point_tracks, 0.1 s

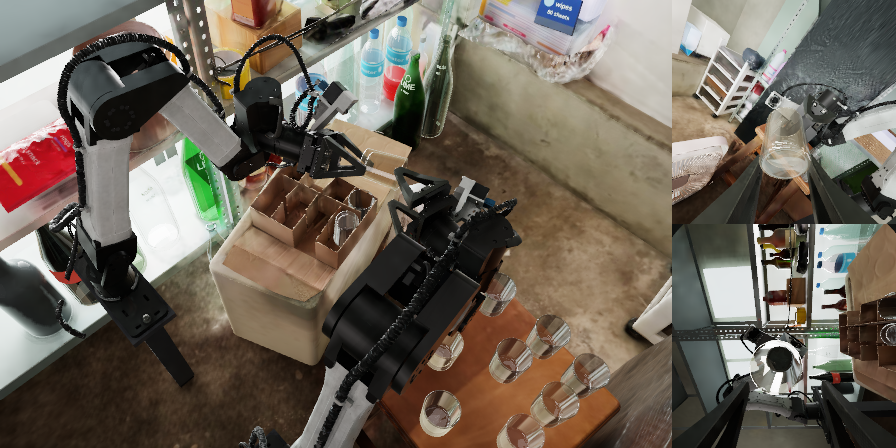R 97 -51 844, -56 -68 47, -4 59 81, 75. L 42 -91 868, 91 34 -22, -32 24 -92, 45. Camera 960, 0 -56 -83
0: (449.8, 245.1, 0.788)
1: (403.0, 170.3, 0.806)
2: (394.7, 209.4, 0.882)
10: (294.8, 143.3, 0.895)
11: (356.5, 169.5, 0.839)
12: (367.5, 163.9, 0.898)

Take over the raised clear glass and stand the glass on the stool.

0: (441.5, 227.5, 0.798)
1: (397.7, 152.7, 0.816)
2: (390.2, 192.6, 0.894)
10: (294.8, 143.4, 0.895)
11: (360.5, 167.5, 0.859)
12: (363.9, 165.8, 0.878)
